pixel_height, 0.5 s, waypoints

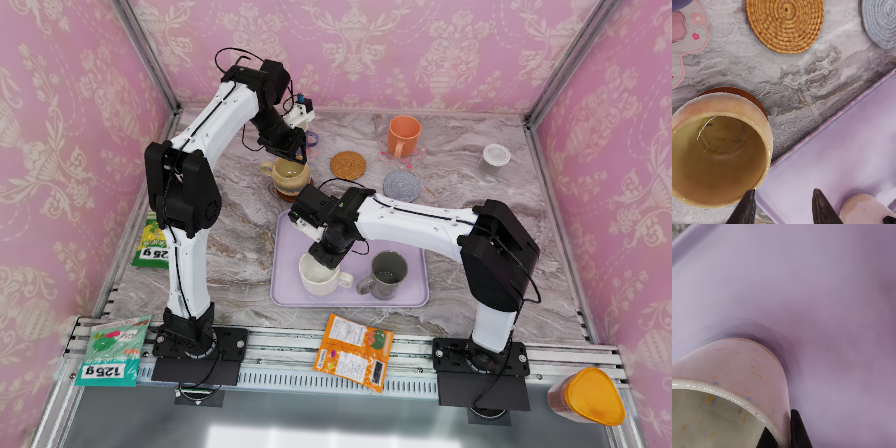R -17 753 350, -16 98 14, 59 -2 81, 8. L -97 680 571, 36 93 4, 79 -28 -54, 35. Camera 841, 0 87 49, 100 0 0

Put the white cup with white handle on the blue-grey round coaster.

R328246125501500504492
